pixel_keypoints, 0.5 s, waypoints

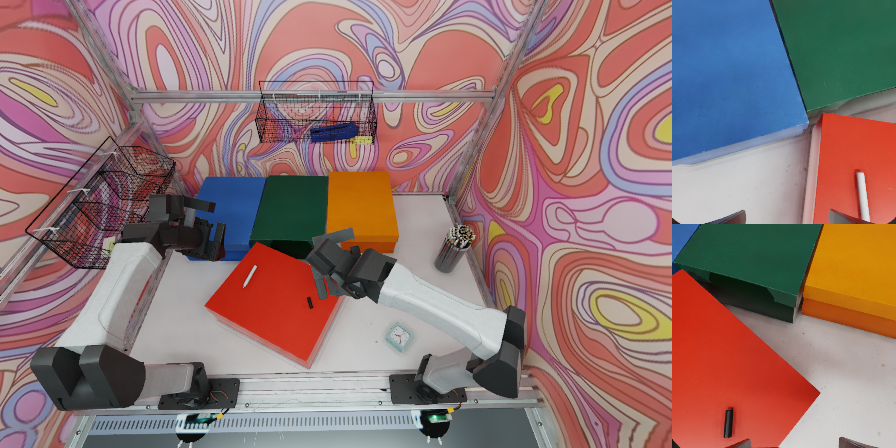R 8 159 716, -17 3 98, 95 -25 18, 73. L -357 82 779, 16 5 99, 96 21 -16, 73. Camera 866, 0 -64 -77

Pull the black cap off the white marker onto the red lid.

R514604489484596488521579493 L345543490391544489361532493
